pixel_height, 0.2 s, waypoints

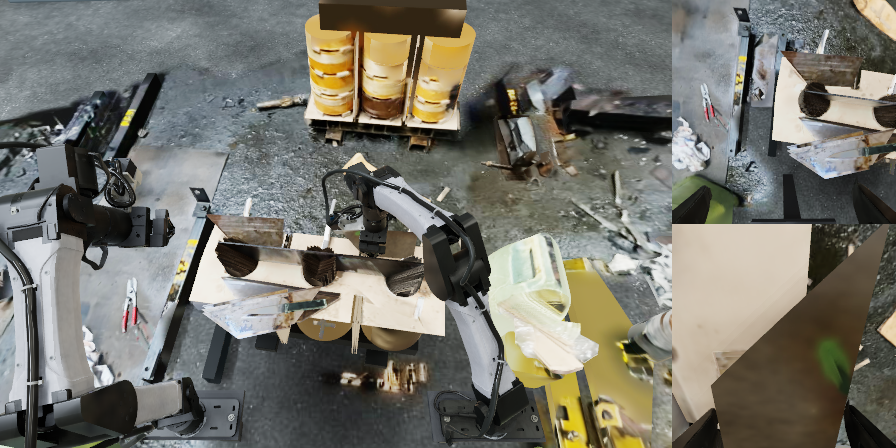R 78 858 518, 4 100 5, 14 -5 99, 83. L -367 576 375, 2 88 47, 100 -2 0, 92. Camera 889, -2 83 56, 100 3 0

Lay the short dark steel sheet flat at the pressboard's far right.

R372239031504500498490 L144231313
